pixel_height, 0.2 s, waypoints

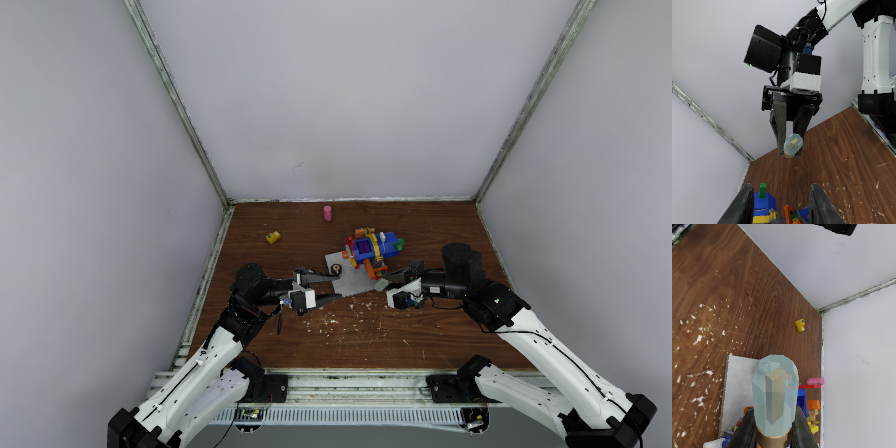R 120 621 325, -84 44 32, -13 -73 67, 23. L -12 572 286, 100 -4 6, 7 62 -78, 39. Camera 910, -1 77 64, 100 2 0

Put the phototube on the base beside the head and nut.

R387278305504499506487 L344287322521497497499
